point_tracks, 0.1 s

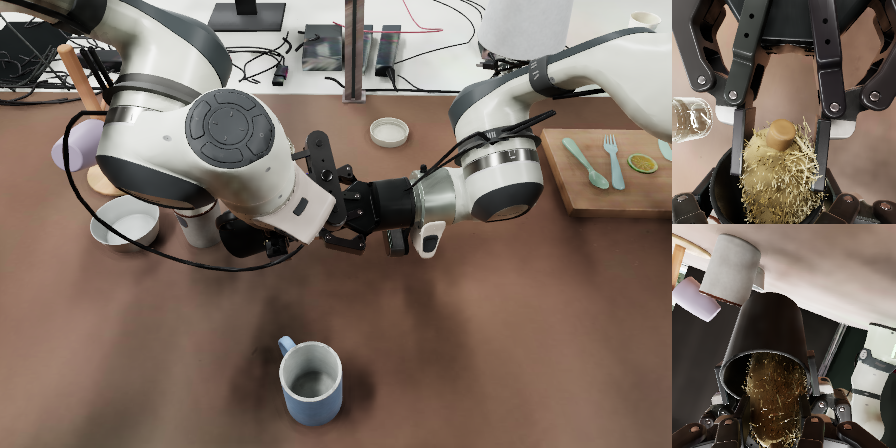R -56 -12 698, -99 13 -8, 14 93 -34, 40. L -91 -6 730, 0 20 98, 23 95 -20, 81. Camera 676, -1 -65 -76
0: (378.3, 205.8, 0.707)
1: (295.5, 197.2, 0.708)
2: (300.4, 235.2, 0.688)
10: (265.5, 200.8, 0.613)
11: (283.6, 252.2, 0.720)
12: (270.0, 189.4, 0.740)

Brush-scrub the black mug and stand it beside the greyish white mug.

0: (373.6, 191.5, 0.719)
1: (296.8, 213.4, 0.705)
2: (301.8, 226.4, 0.708)
10: (265.4, 200.9, 0.613)
11: (280.8, 239.7, 0.724)
12: (272.6, 201.7, 0.737)
